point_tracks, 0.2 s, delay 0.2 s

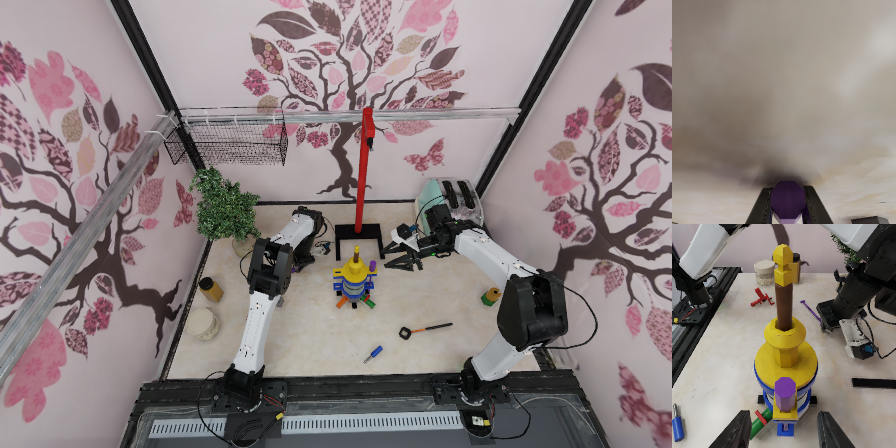R 152 100 798, -91 31 27, -5 -75 66, 42. L -146 161 1013, -29 73 62, 45 68 -58, 17. Camera 894, -1 -65 -76
0: (428.5, 246.2, 0.766)
1: (389.5, 266.8, 0.778)
2: (385.7, 249.4, 0.819)
10: (304.2, 245.4, 0.939)
11: (298.9, 271.0, 1.003)
12: (295.3, 263.4, 1.024)

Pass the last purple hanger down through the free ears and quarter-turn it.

0: (429.9, 253.1, 0.748)
1: (391.0, 274.8, 0.777)
2: (389.0, 257.0, 0.820)
10: (303.6, 243.3, 0.925)
11: (297.2, 267.8, 0.993)
12: (295.2, 263.6, 1.004)
